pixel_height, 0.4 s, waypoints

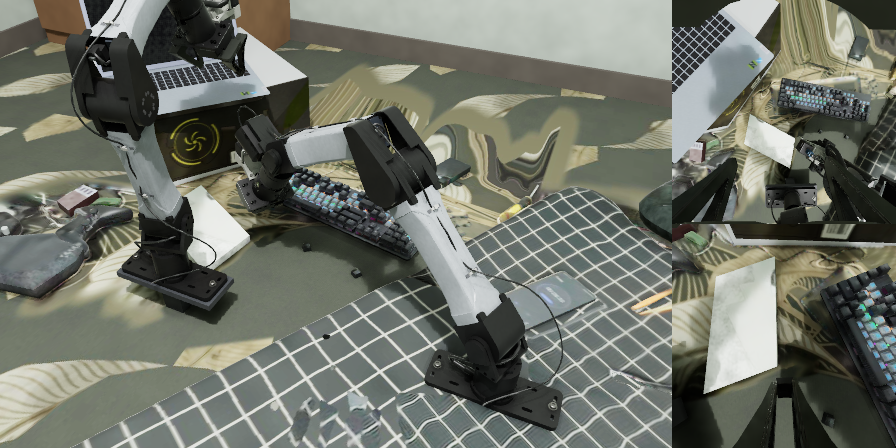R -169 719 970, -35 81 47, 82 3 56, 17. L -224 450 1057, 21 89 39, 91 -3 -42, 92. Camera 822, 0 62 78, 100 0 0

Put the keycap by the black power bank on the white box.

R207206107512489505486 L220066372
